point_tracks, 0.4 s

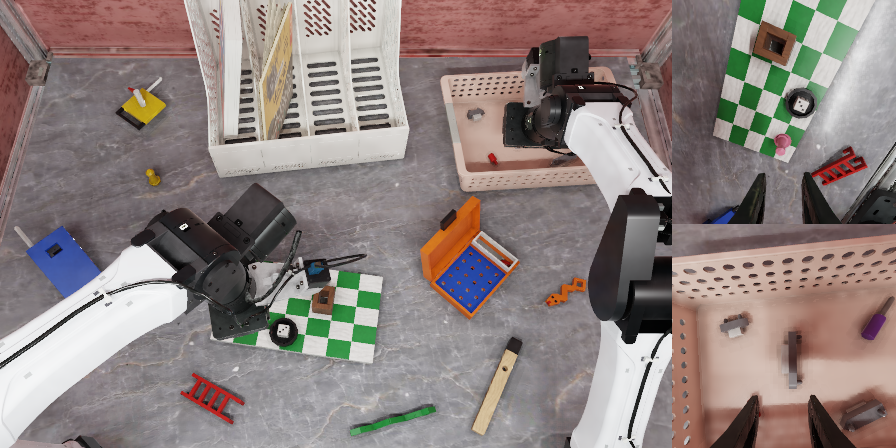R 306 -154 934, 0 -5 100, 100 3 0, 38. L -115 110 751, 7 34 94, 23 91 -35, 27. Camera 847, -1 -42 -91
0: (548.0, 121.7, 0.814)
1: (503.5, 130.5, 0.934)
2: (538.4, 131.5, 0.934)
10: (226.8, 285.2, 0.638)
11: (252.6, 323.7, 0.743)
12: (246.4, 289.8, 0.759)

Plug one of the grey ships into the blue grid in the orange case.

0: (547.0, 120.6, 0.822)
1: (503.3, 127.4, 0.941)
2: (538.2, 127.6, 0.941)
10: (227.1, 285.0, 0.638)
11: (252.9, 324.1, 0.742)
12: (246.6, 288.8, 0.759)
